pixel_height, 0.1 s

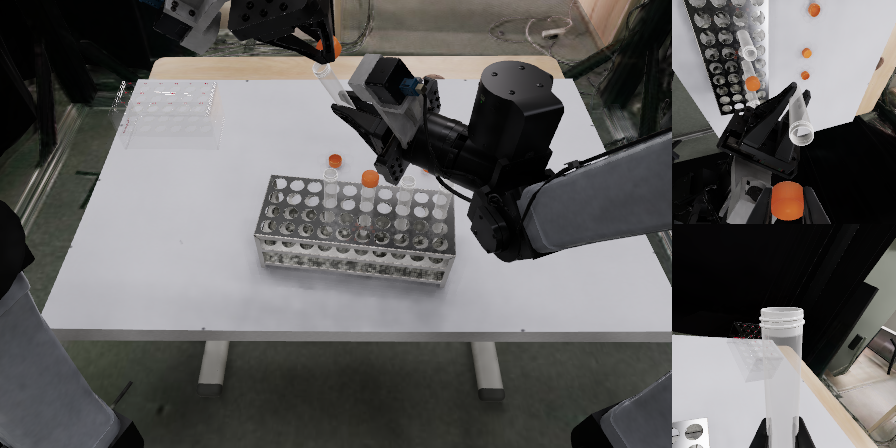R 10 348 416, -82 3 57, 51 -42 75, 14. L -12 245 377, 40 88 24, 4 -29 96, 20. Camera 549, 0 81 59, 100 0 0

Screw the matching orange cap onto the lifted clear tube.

R346103206503500501486 L314046293500497504488
